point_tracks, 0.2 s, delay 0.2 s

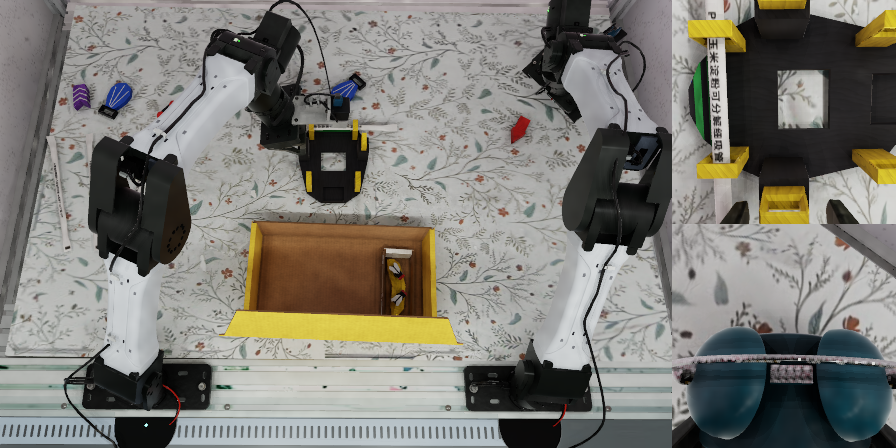R 426 -251 948, 44 -3 90, 59 76 -26, 87. L -61 -150 891, 33 30 89, -1 95 -31, 41. Camera 867, 1 -31 -95
0: (561.9, 74.2, 0.841)
1: (544.5, 69.7, 0.962)
2: (585.3, 109.4, 0.934)
10: (270.5, 103.6, 0.783)
11: (300.8, 154.2, 0.881)
12: (301.9, 123.0, 0.900)

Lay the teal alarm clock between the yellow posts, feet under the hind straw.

0: (562.3, 72.7, 0.840)
1: (543.3, 67.1, 0.961)
2: (583.9, 107.6, 0.936)
10: (270.6, 103.6, 0.783)
11: (300.8, 154.1, 0.881)
12: (301.9, 123.0, 0.900)
